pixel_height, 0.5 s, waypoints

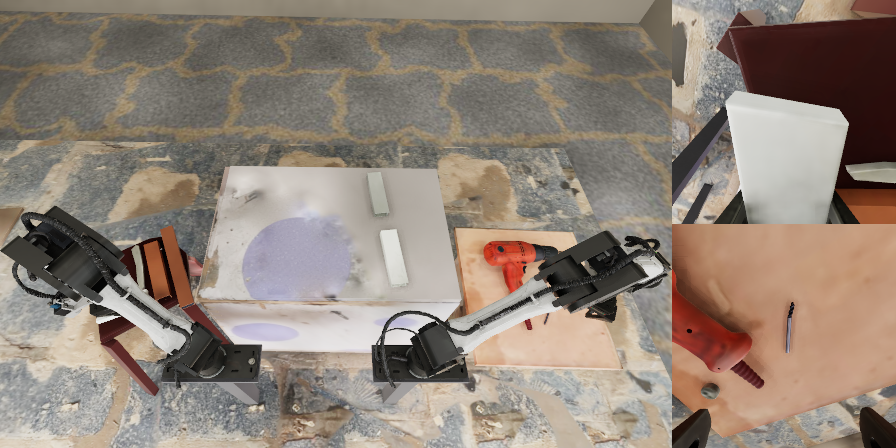R 628 904 347, -7 100 3, 85 7 -53, 93. L -529 902 337, 4 100 -2, -37 3 93, 45. Camera 1007, 1 84 55, 100 -2 0

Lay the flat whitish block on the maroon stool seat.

R571304104500500499501 L116305104502493503455
